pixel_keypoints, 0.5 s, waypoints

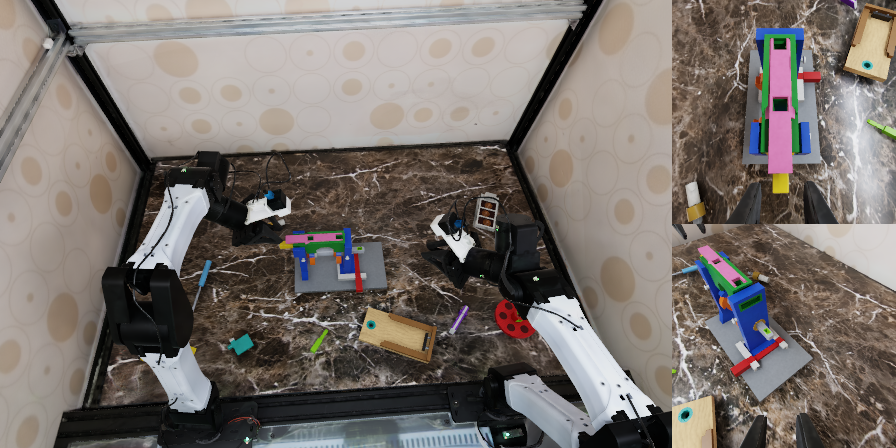R 198 58 828, -69 -15 71, 60 -68 43, 18. L -131 21 866, 70 35 62, 6 84 -54, 28. Camera 927, 0 -54 -84

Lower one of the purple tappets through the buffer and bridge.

R650548542597552551610544559 L391483500439525501440501497
